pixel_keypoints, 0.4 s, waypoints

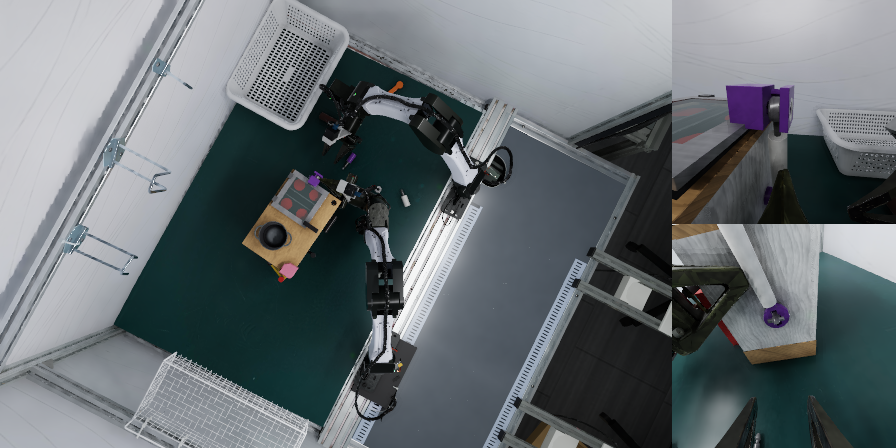R -15 -205 1302, -50 80 33, -78 -58 22, 40. L -40 -127 1231, -91 -40 -14, 40 -92 3, 0. Camera 1378, 0 -4 -100

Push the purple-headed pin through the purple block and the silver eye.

R541336508531392536512372527 L523460500486432502484441501
